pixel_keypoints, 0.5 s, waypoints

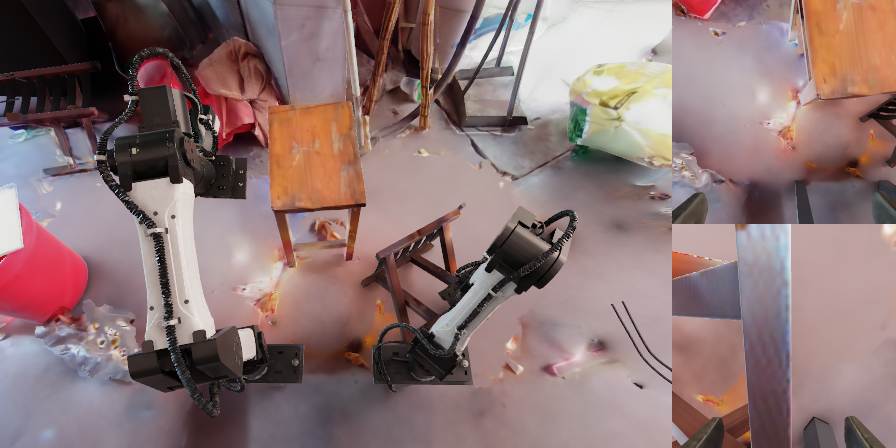R 330 230 1028, 12 38 92, 50 77 -39, 70. L -217 -76 688, 0 1 100, 100 2 0, 94. Camera 821, 0 -45 -89

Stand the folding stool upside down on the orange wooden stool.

R632610530614599529635644528
